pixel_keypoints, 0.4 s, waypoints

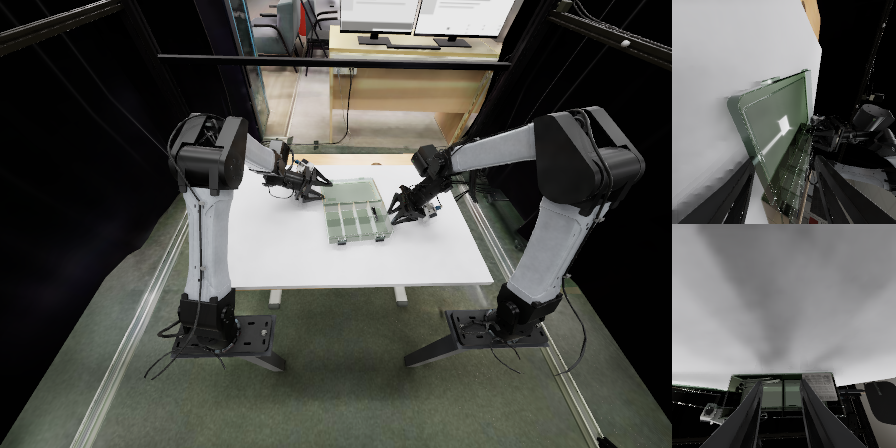R 179 -22 706, -55 54 64, 10 80 -59, 40. L -37 -114 755, 89 21 41, 46 -56 -69, 63. Camera 571, 2 -60 -80

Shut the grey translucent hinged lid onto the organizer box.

R587456495555481490558500499 L459423467500419444490453469
